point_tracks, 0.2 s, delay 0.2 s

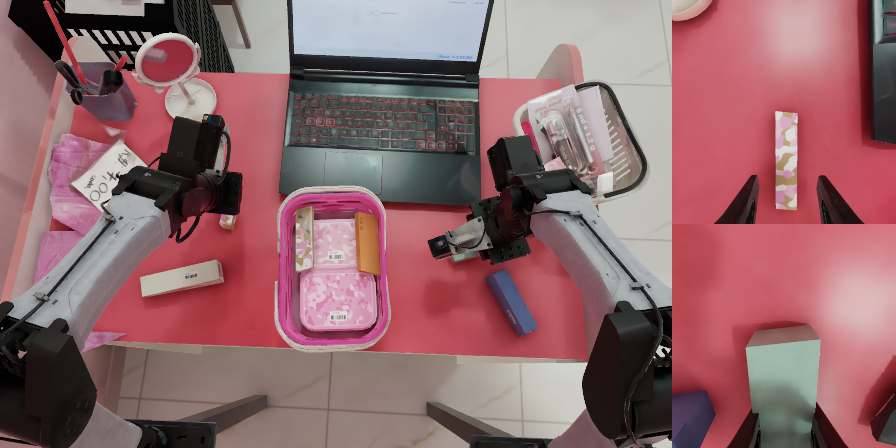R 248 31 838, -7 29 96, -28 -92 26, 33. L -191 -60 829, 7 -11 99, 99 11 -6, 43. Camera 844, -3 -28 -96
0: (508.6, 221.9, 0.723)
1: (485.5, 256.6, 0.831)
2: (474.6, 227.9, 0.845)
10: (199.3, 192.0, 0.710)
11: (242.1, 191.1, 0.827)
12: (206.1, 187.1, 0.830)

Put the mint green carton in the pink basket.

0: (508.7, 222.7, 0.723)
1: (485.2, 256.6, 0.831)
2: (475.3, 230.7, 0.844)
10: (199.2, 192.0, 0.710)
11: (242.2, 191.1, 0.827)
12: (206.1, 187.0, 0.830)
